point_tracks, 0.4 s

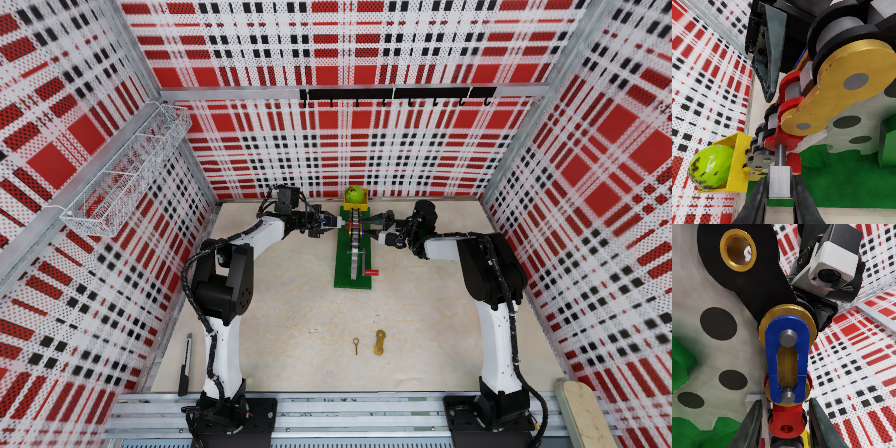R 89 8 829, -100 -5 6, 2 -94 -34, 31. L 7 -5 842, 89 5 45, -5 100 -2, 18. Camera 806, -1 -64 -77
0: (402.3, 228.5, 0.821)
1: (363.5, 234.1, 0.838)
2: (364.5, 219.0, 0.820)
10: (302.7, 220.5, 0.789)
11: (337.8, 228.3, 0.842)
12: (338.3, 216.7, 0.843)

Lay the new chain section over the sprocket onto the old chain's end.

0: (402.3, 228.2, 0.821)
1: (363.5, 233.7, 0.837)
2: (364.5, 218.8, 0.819)
10: (305.2, 223.6, 0.789)
11: (340.4, 226.2, 0.843)
12: (340.7, 219.2, 0.840)
